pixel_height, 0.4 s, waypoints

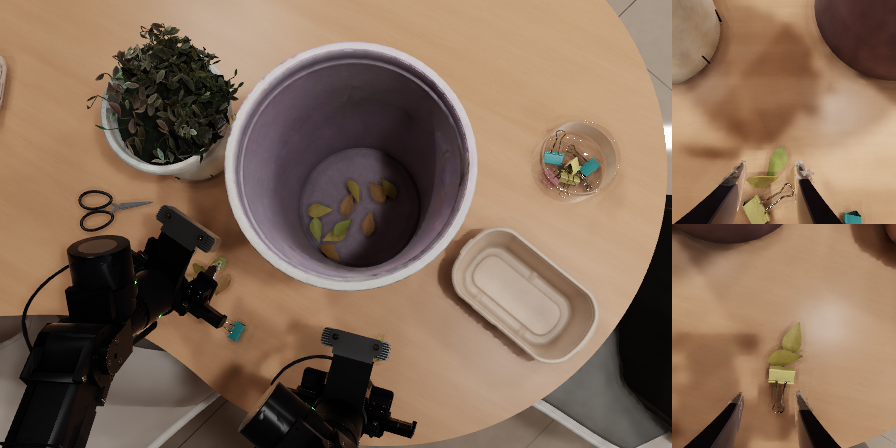R -46 796 -90, 10 93 36, 96 0 -26, 38. L -244 794 63, 31 85 44, 83 -1 -56, 35. Camera 857, -8 99 14, 100 8 0

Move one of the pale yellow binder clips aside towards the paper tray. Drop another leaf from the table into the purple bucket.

R354381051497503497501 L205263049497501501499
